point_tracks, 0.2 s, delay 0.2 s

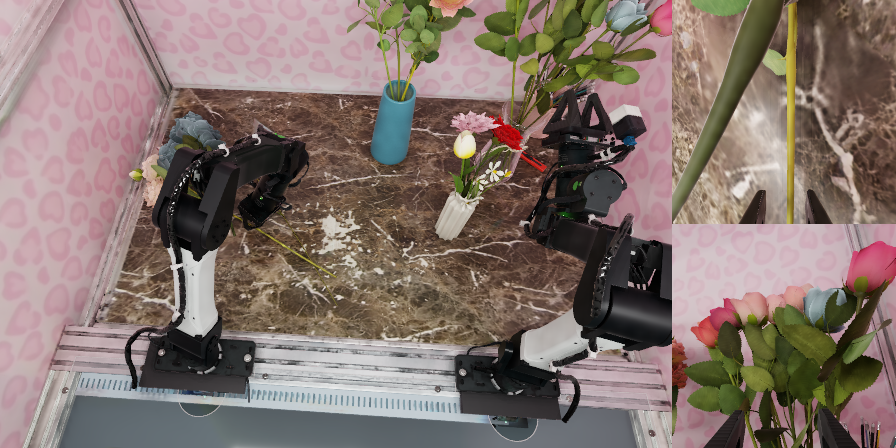R 434 -221 716, 8 -100 0, 97 8 23, 46. L -197 -4 944, -45 52 73, 47 -55 69, 26. Camera 871, 0 -46 -89
0: (575.2, 167.0, 0.716)
1: (565.0, 96.7, 0.708)
2: (596.1, 102.4, 0.724)
10: (268.4, 192.8, 0.857)
11: (257.5, 217.2, 0.960)
12: (245.4, 227.9, 0.928)

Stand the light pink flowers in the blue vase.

0: (575.3, 167.0, 0.716)
1: (565.1, 96.7, 0.709)
2: (596.2, 102.4, 0.724)
10: (267.9, 195.8, 0.865)
11: (256.5, 218.6, 0.968)
12: (244.2, 229.4, 0.936)
